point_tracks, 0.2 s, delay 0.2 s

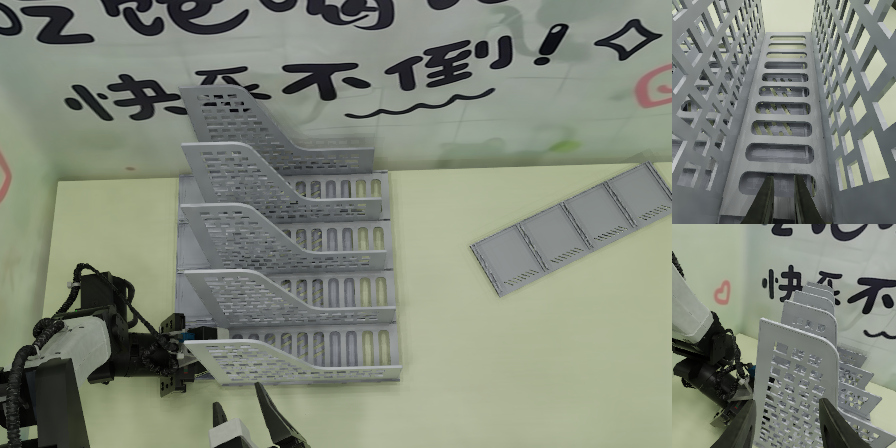R -102 192 794, -38 -82 43, 91 -42 -2, 46. L -148 184 1028, 87 10 48, 8 93 -35, 15. Camera 1050, 0 -36 -93
0: (278.9, 514.7, 0.742)
1: (212.8, 416.5, 0.795)
2: (268.3, 390.7, 0.793)
10: (143.1, 354.9, 0.970)
11: (229.7, 369.1, 1.022)
12: (228.9, 344.2, 1.034)

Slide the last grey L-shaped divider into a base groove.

0: (297.7, 505.9, 0.748)
1: (242.2, 401.7, 0.804)
2: (297.9, 382.2, 0.798)
10: (137.4, 350.6, 0.955)
11: (225.7, 363.4, 1.009)
12: (224.7, 338.4, 1.020)
